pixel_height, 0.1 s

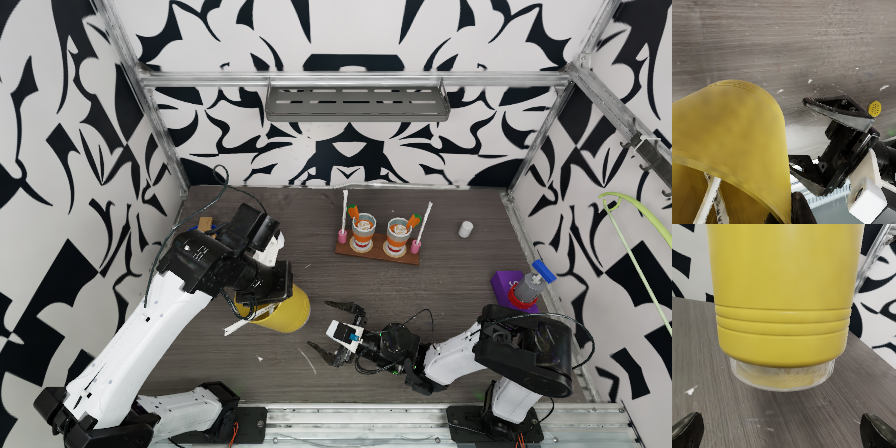R -24 740 324, -90 6 43, 39 -34 86, 90. L -90 607 330, 38 89 24, 92 -37 -8, 4. Camera 883, 1 77 64, 100 -1 0

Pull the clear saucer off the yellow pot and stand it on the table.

R322324143500500500501 L288291278501501499496
